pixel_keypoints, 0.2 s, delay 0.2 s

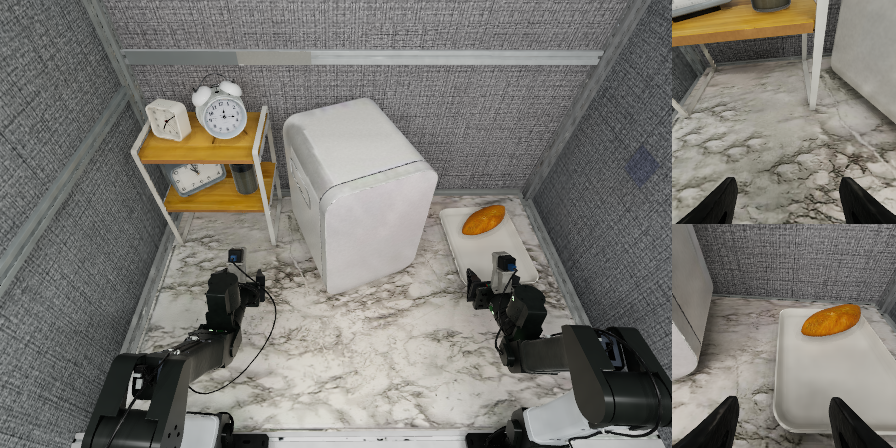R 364 120 913, -8 -59 81, 100 -7 5, 66. L -229 121 911, -4 -45 89, 100 5 7, 75. Camera 894, 0 -64 -77

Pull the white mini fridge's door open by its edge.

R671585515624545486636534497 L411642424450596415423583436
